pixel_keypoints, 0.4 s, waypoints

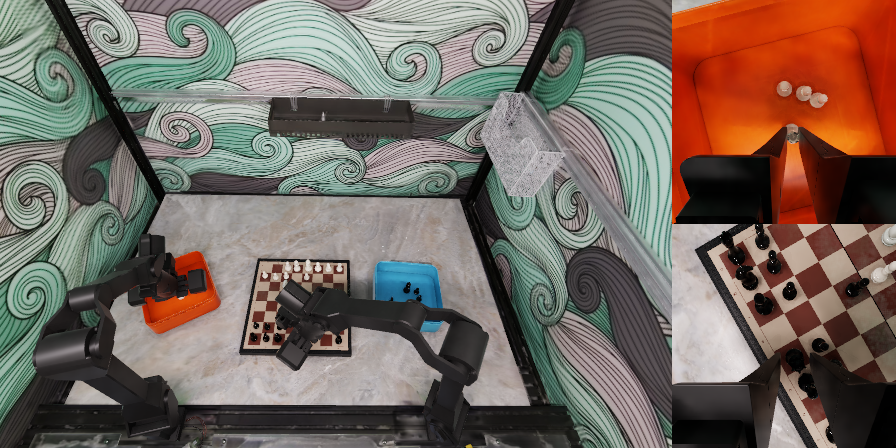R -85 283 835, -31 48 82, 50 -65 57, 27. L -445 193 923, -10 37 92, 97 -19 18, 8. Camera 867, 2 -65 -76

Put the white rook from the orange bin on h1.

R479644483463672487471652482 L328566452350581457342583460
